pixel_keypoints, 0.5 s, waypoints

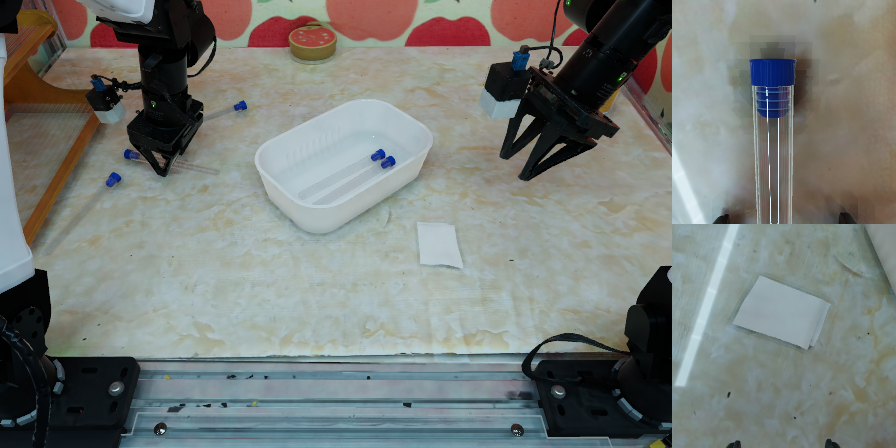R 217 -76 558, -45 70 55, -30 -70 65, 38. L -255 -102 730, -22 60 77, 29 -72 64, 49. Camera 483, 0 -68 -74

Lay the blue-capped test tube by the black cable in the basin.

R760269500698429498669380502 L331319512336404490328419527
